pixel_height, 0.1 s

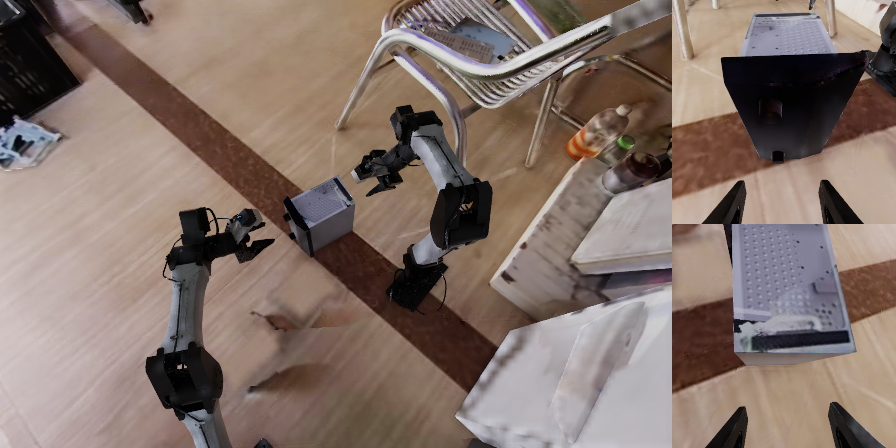R 80 781 495, -62 77 -14, -45 -21 87, 59. L -189 816 362, 76 46 46, 51 3 -86, 54. Camera 971, 0 90 43, 100 0 0

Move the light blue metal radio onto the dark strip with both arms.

R371186176500502488501 L260237155493497500499
